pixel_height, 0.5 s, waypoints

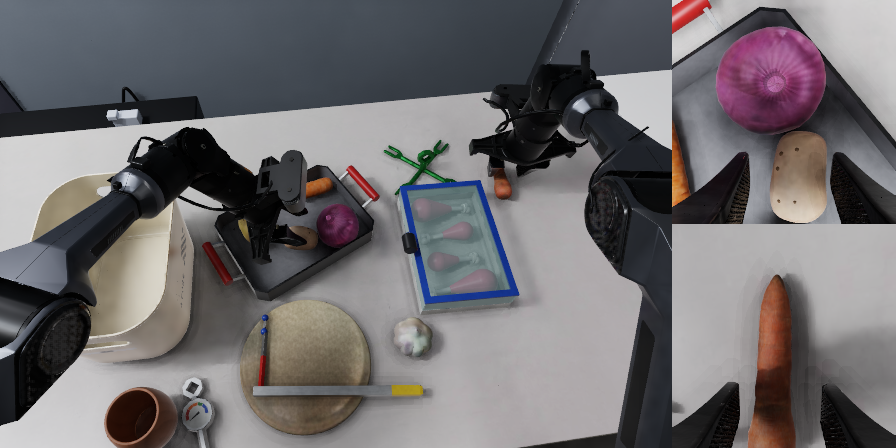R 301 603 497, 1 98 20, 100 0 -3, 45. L -61 581 364, 56 82 10, -2 13 -99, 44. Camera 639, 0 85 53, 100 0 0

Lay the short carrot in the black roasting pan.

R501175018496501501499 L295222067500500501499
